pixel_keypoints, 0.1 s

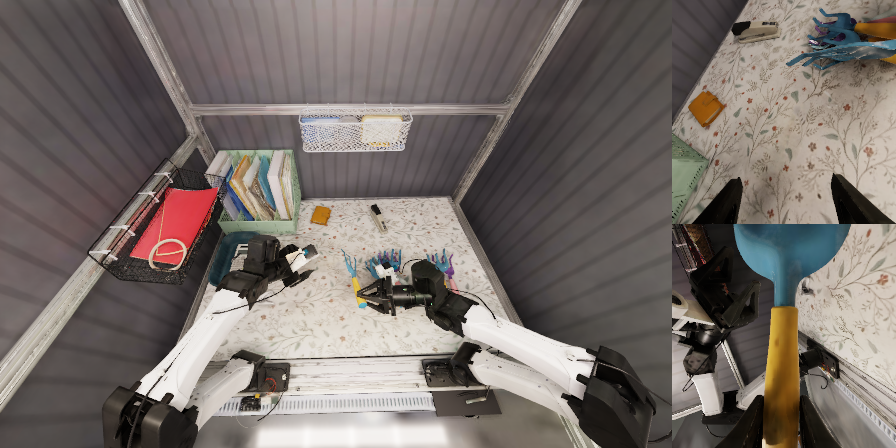R 77 210 616, -95 12 29, 27 78 57, 24. L -99 122 688, 56 -5 83, 45 86 -25, 66. Camera 796, -1 -63 -78

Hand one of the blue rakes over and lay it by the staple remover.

R575602458531604394530610386 L447576462486583446481536413
